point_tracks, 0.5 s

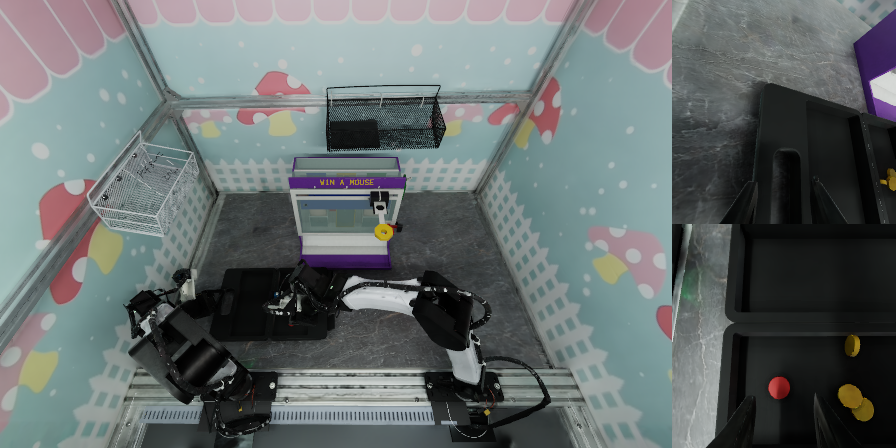R -129 269 828, -60 50 62, -1 -78 63, 39. L -373 219 863, 30 -20 93, 88 -31 -35, 37. Camera 881, -1 -62 -78
0: (314.9, 301.2, 0.753)
1: (291.7, 324.6, 0.810)
2: (293.5, 305.2, 0.846)
10: (184.3, 314.3, 0.751)
11: (222.4, 292.8, 0.853)
12: (209.0, 296.8, 0.873)

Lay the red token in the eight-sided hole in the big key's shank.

0: (314.2, 306.9, 0.777)
1: (292.2, 329.0, 0.835)
2: (294.2, 310.3, 0.871)
10: (184.3, 314.3, 0.751)
11: (222.3, 292.8, 0.853)
12: (209.1, 296.7, 0.873)
